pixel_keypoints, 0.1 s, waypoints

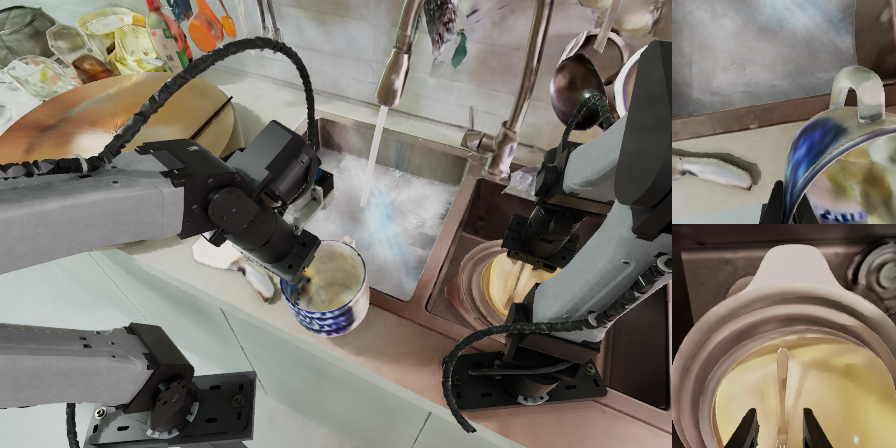R 332 66 693, 15 47 87, 87 35 -34, 31. L -53 54 567, 27 37 89, 81 41 -42, 8. Camera 722, -3 -64 -77

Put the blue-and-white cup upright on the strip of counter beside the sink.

R709517520674552517700567521 L428513501470560504459551498
